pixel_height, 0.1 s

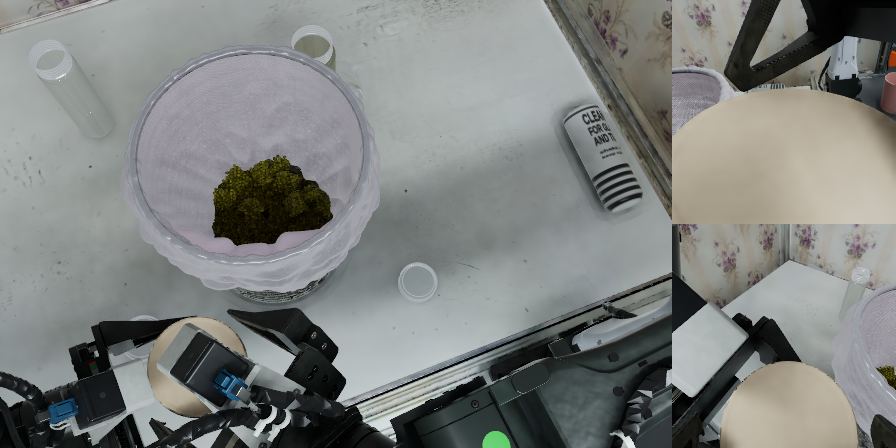R -96 492 54, -77 42 47, 53 2 85, 91. L -116 555 63, 89 19 41, 40 10 -91, 76. Camera 835, 0 94 33, 100 0 0

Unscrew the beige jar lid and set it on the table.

R202368332499500499501 L199370280500500500459
